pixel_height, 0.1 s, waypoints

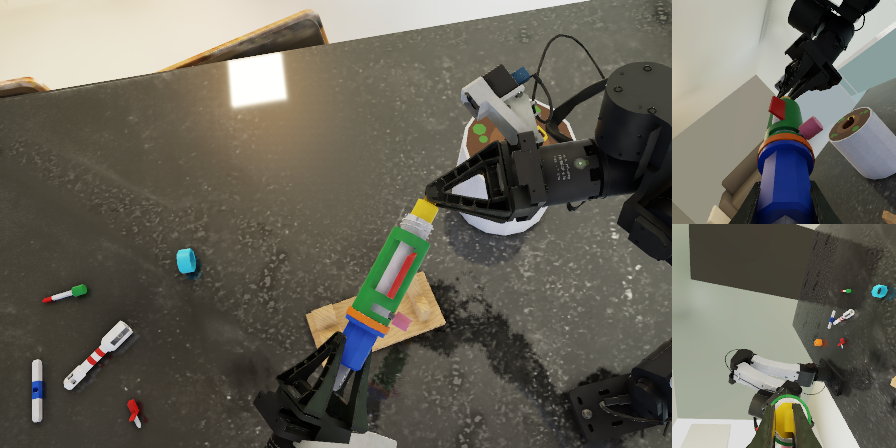R 57 509 241, -99 12 -8, 10 97 22, 13. L -33 556 100, 50 -25 83, 70 68 -22, 30. Camera 844, -8 92 38, 100 8 0

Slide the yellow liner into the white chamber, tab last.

R432212324498501500499 L350350288500500501470
